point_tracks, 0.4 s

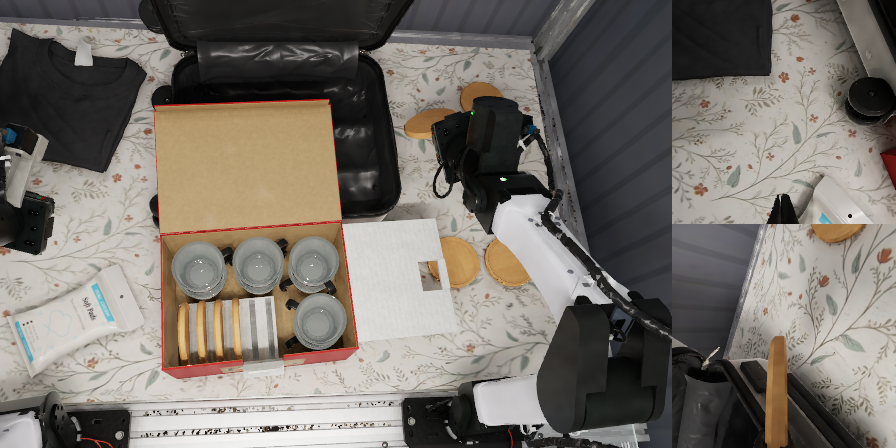R 176 -155 872, -14 -51 85, 29 80 53, 7. L -394 -23 716, 3 -21 98, 97 24 3, 0. Camera 886, 12 -35 -93
0: (470.0, 158.7, 0.770)
1: (442.5, 121.5, 0.865)
2: (445.6, 136.3, 0.879)
10: (-17.7, 226.0, 0.599)
11: (49.8, 208.7, 0.717)
12: (35.2, 205.0, 0.716)

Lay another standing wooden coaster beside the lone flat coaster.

0: (471.4, 137.4, 0.829)
1: (448.7, 96.6, 0.914)
2: (448.0, 107.1, 0.927)
10: (-17.6, 226.2, 0.599)
11: (49.9, 208.7, 0.717)
12: (35.2, 205.1, 0.716)
